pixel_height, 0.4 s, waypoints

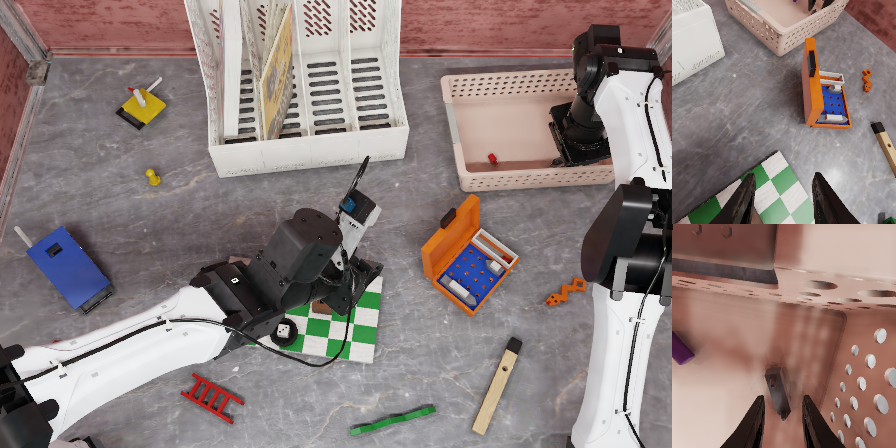R 382 811 498, 14 99 8, 20 5 -98, 29. L 31 724 277, 59 67 45, 72 -19 -67, 43. Camera 847, -1 91 42, 100 1 0

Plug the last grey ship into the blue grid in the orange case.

R575145055506502496501 L362261123500500500502
